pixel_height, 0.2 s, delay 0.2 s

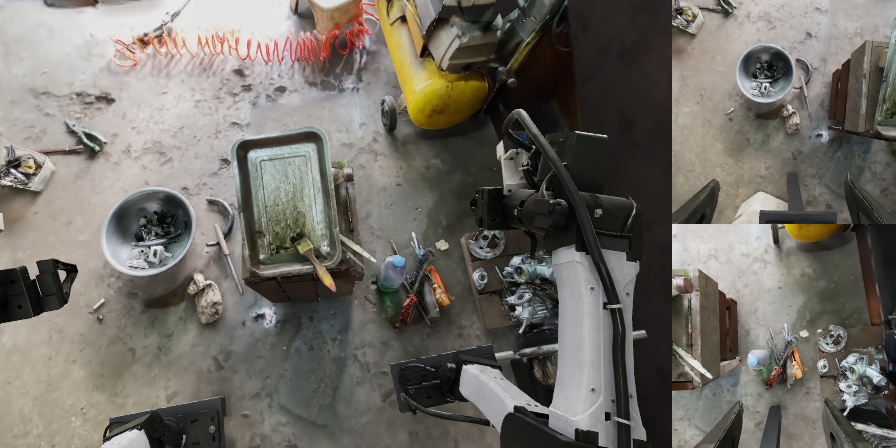R 270 589 235, -5 89 44, 100 3 5, 54. L -427 513 93, -9 88 47, 98 1 18, 92. Camera 1156, 0 95 32, 100 0 0

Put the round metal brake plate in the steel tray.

R493210509497513501499
